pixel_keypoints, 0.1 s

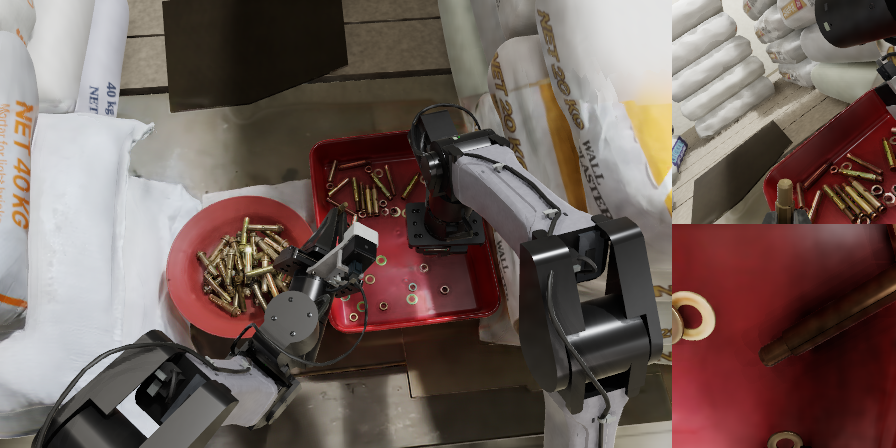R 151 38 887, 3 45 89, 100 -4 -2, 15. L 0 -6 784, 28 -86 42, 83 44 34, 9. Camera 934, -2 -44 -90

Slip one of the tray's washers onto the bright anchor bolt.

R613481495590537495610537496 L473617500506498498494488502
